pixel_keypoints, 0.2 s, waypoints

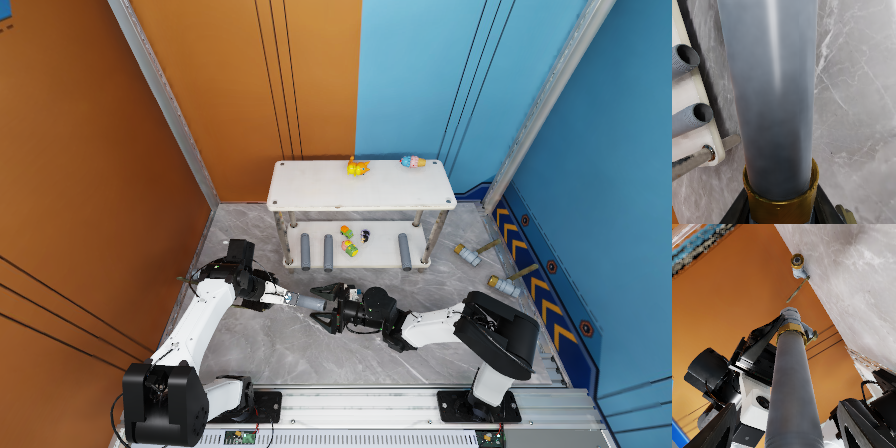R -58 213 775, -95 -13 29, -4 95 31, 75. L -174 202 825, 35 36 86, -26 92 -28, 40. Camera 893, -1 -65 -76

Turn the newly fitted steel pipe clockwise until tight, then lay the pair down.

R522633508479596510479644513 L413594503437611510440601496
